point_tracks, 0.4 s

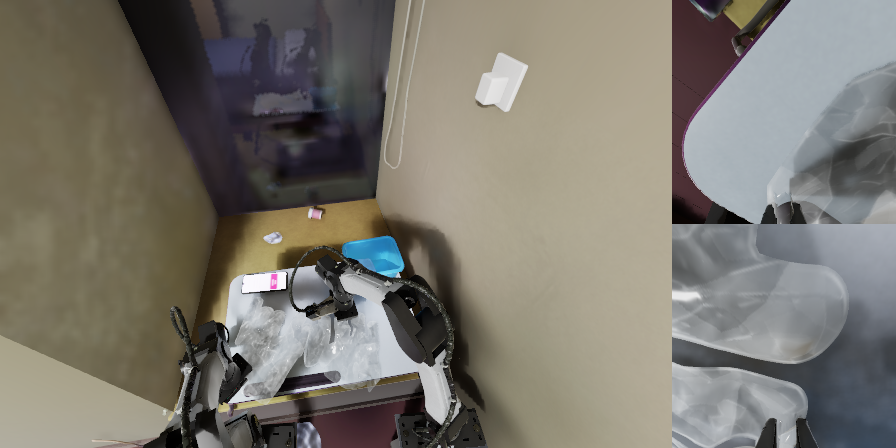R 22 290 883, 0 68 74, -25 -71 65, 12. L -265 439 752, 1 67 74, 61 -59 52, 8. Camera 877, 0 -67 -75
0: (343.5, 296.7, 0.794)
1: (344.2, 319.5, 0.872)
2: (341.5, 310.2, 0.893)
10: (225.2, 373.3, 0.663)
11: (242.8, 380.6, 0.760)
12: (234.6, 389.9, 0.745)

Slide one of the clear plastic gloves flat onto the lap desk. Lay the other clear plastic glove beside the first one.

0: (341.9, 288.7, 0.811)
1: (342.8, 309.4, 0.895)
2: (340.5, 304.0, 0.907)
10: (242.5, 371.6, 0.668)
11: (255.5, 379.4, 0.764)
12: (252.2, 387.3, 0.751)
